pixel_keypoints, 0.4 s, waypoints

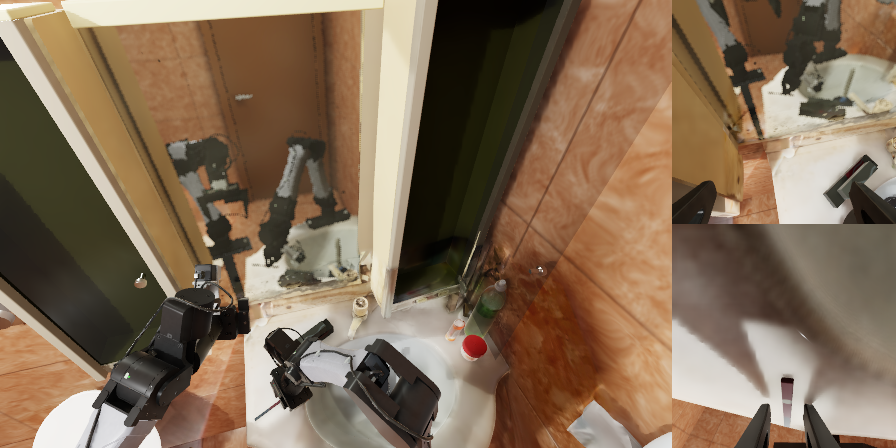R -140 451 791, -38 74 56, 58 66 -47, 24. L -240 168 652, -3 -21 98, 100 -2 2, 92. Camera 895, -1 -71 -71

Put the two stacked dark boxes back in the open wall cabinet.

R461713466442733474453761469 L366665500415617500362619500
